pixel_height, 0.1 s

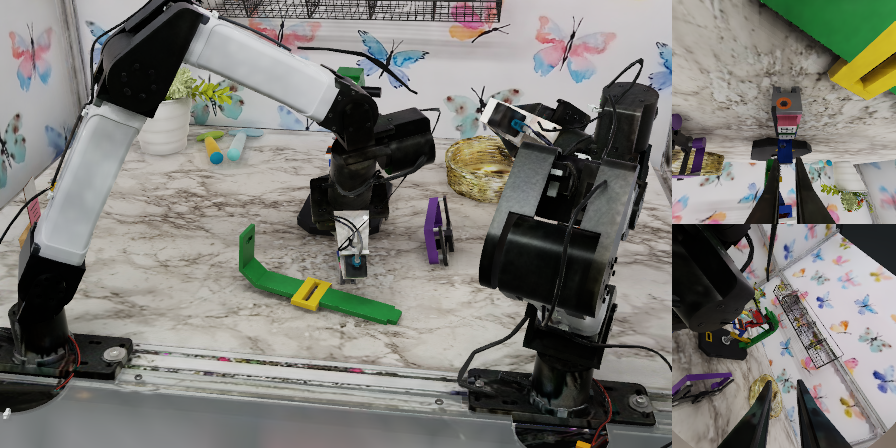R 212 371 947, -59 -5 80, 45 -85 27, 25. L 13 555 990, -5 87 50, -100 0 -9, 13. Camera 617, 0 48 88, 100 0 0

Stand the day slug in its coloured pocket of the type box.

R504121245500500500499 L345234058500499500487
